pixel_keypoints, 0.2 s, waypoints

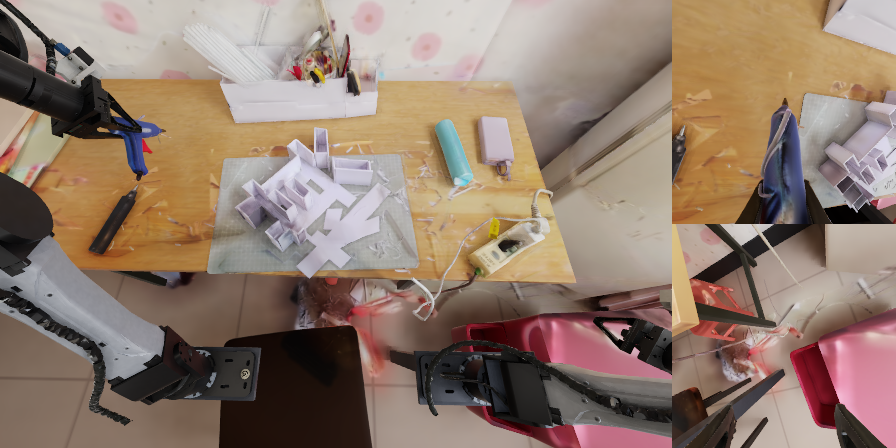R 554 208 529, -12 -12 99, 90 40 16, 72. L -387 -176 500, 30 11 95, 92 -31 -25, 25. Camera 1291, -1 -40 -92

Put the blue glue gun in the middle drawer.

R874704438771622434800653458 L233303499321358494314365484
